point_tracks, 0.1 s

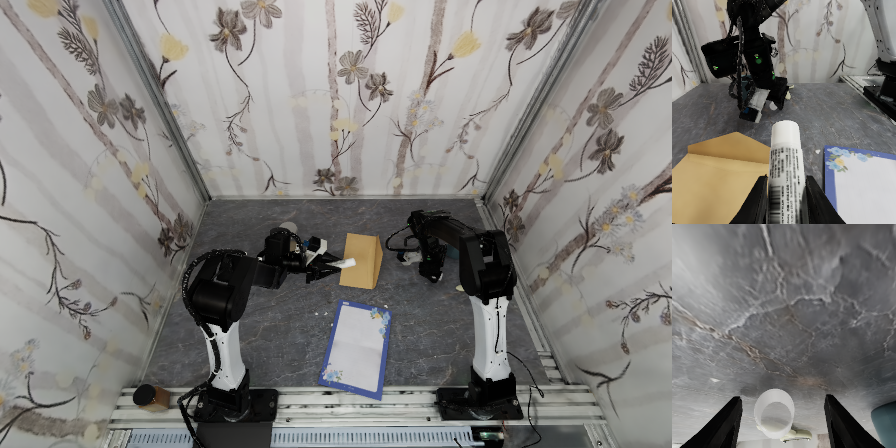R 335 163 1009, 35 69 64, 38 -73 57, 56. L 1 123 894, 99 7 11, 2 77 -64, 24. Camera 900, 0 -64 -77
0: (430.4, 249.9, 0.933)
1: (433.4, 281.8, 0.988)
2: (437.8, 263.4, 1.031)
10: (296.0, 262.8, 0.880)
11: (336.6, 271.7, 0.879)
12: (336.4, 258.9, 0.908)

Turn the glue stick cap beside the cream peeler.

0: (430.2, 252.4, 0.935)
1: (435.5, 284.1, 0.986)
2: (439.2, 266.9, 1.028)
10: (296.0, 262.8, 0.880)
11: (336.6, 268.2, 0.887)
12: (336.5, 262.4, 0.900)
